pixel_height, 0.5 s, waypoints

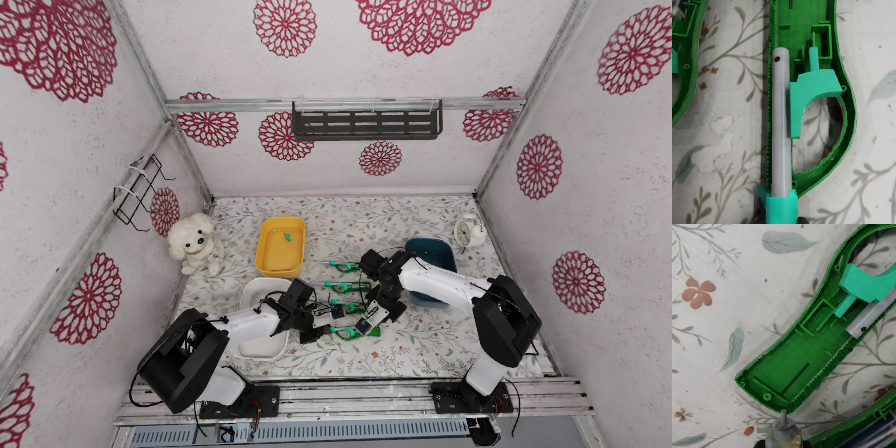R 125 819 318, -13 98 -16, -71 2 71, 14. L -24 862 302, 61 79 6, 10 -1 -99, 12. Camera 880, 0 77 64, 100 0 0

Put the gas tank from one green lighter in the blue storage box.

R394302098500525497486 L328330018500500500495
